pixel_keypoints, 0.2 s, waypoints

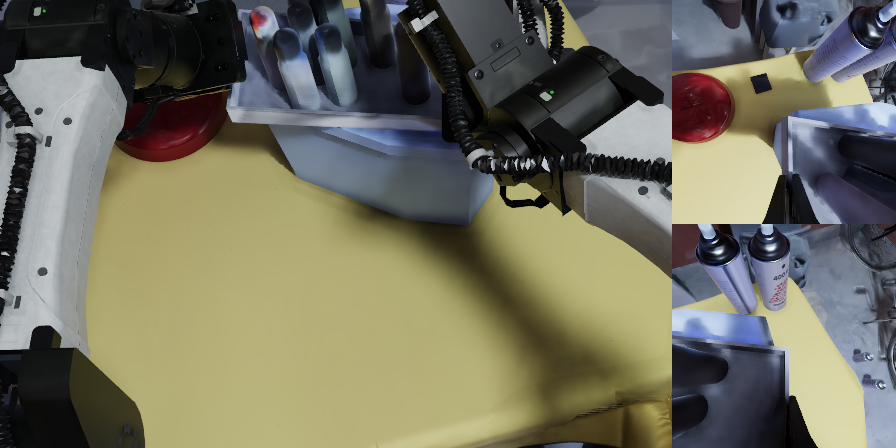R 143 -118 756, 17 -31 93, 98 3 -17, 3. L -92 -146 804, 38 -13 92, 91 -12 -39, 5. Camera 860, -13 -41 -90

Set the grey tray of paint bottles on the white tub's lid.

R677327509670286506692285507 L325230512414228508395234507
